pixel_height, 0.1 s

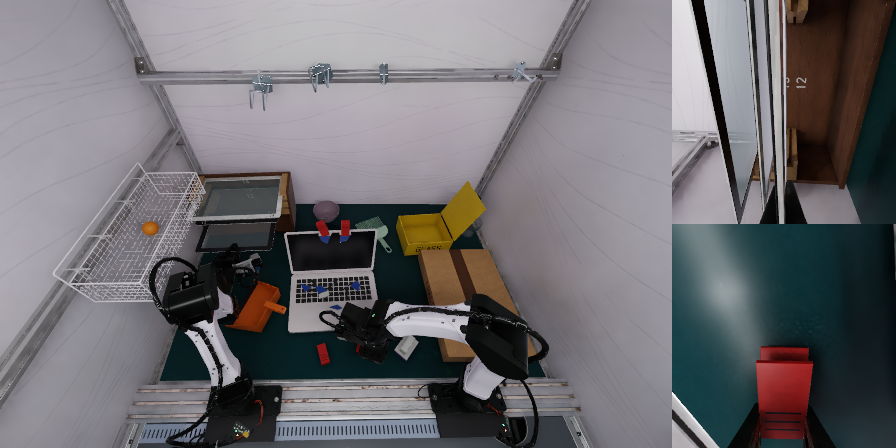R 104 871 255, 0 100 0, 30 0 95, 26. L -363 769 576, -2 -4 100, 0 100 4, 5. Camera 890, 0 75 66, 100 0 0

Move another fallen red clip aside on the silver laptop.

R371352019500500500522 L235247118500500500496
